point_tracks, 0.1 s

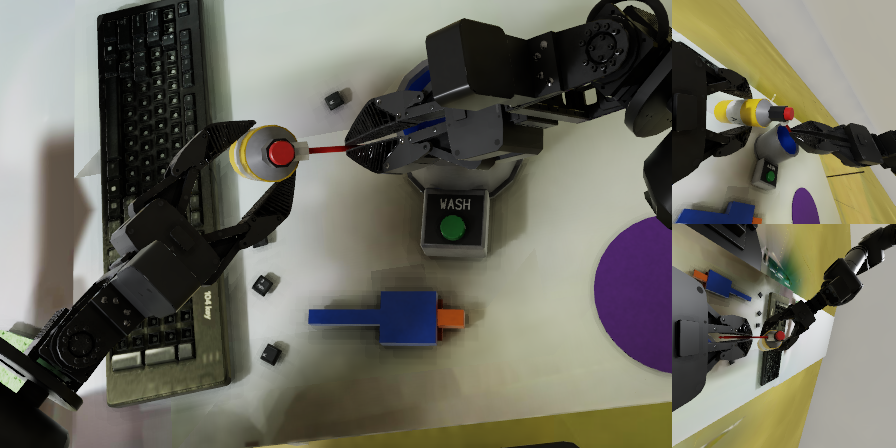R 19 -67 726, -70 15 69, -11 -99 10, 4. L -63 -69 791, 61 -66 44, 65 73 21, 50. Camera 849, -22 -29 -93
0: (472.3, 111.4, 0.643)
1: (359.4, 159.5, 0.725)
2: (356.2, 131.9, 0.727)
10: (179.5, 236.8, 0.738)
11: (293.2, 178.3, 0.798)
12: (242.8, 121.6, 0.783)

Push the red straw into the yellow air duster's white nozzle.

0: (472.2, 111.5, 0.643)
1: (359.0, 157.2, 0.725)
2: (356.3, 134.3, 0.727)
10: (179.6, 236.8, 0.738)
11: (278.2, 161.3, 0.793)
12: (258.4, 139.0, 0.787)
